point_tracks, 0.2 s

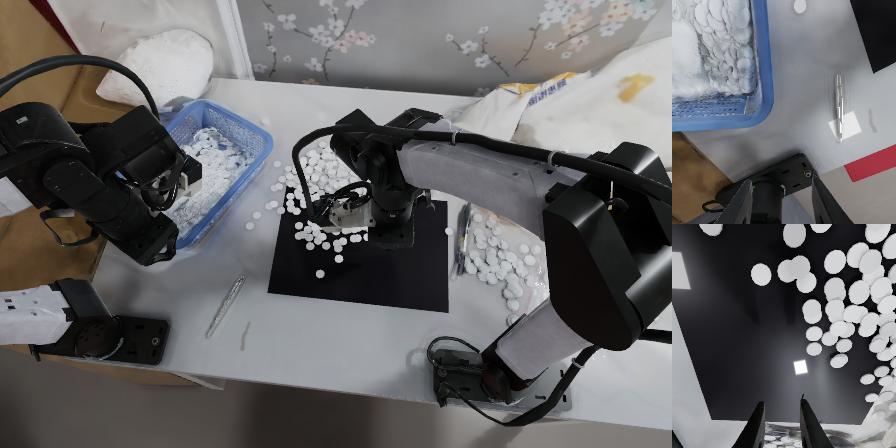R 84 23 706, 5 45 89, 6 -89 45, 22. L -255 30 622, 5 40 91, 81 52 -27, 39. Camera 704, -1 -44 -90
0: (392.9, 201.4, 0.599)
1: (388.0, 250.1, 0.696)
2: (388.1, 226.4, 0.715)
10: (114.2, 208.8, 0.512)
11: (171.9, 256.6, 0.614)
12: (142.9, 234.2, 0.630)

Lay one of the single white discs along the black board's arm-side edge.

0: (388.7, 192.2, 0.616)
1: (380.1, 240.6, 0.714)
2: (386.1, 219.2, 0.731)
10: (109.0, 204.9, 0.506)
11: (169.7, 252.4, 0.608)
12: (140.3, 229.2, 0.625)
